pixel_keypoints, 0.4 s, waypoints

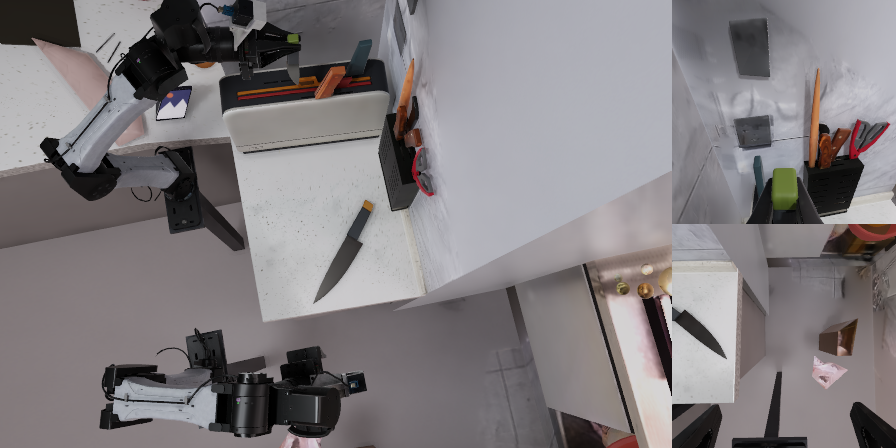R -19 290 1036, 44 8 90, 19 96 -18, 95. L -71 -304 965, 99 -5 9, 6 99 -16, 14. Camera 1382, 0 -20 -98

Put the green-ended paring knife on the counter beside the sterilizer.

L390306507459329520461312514
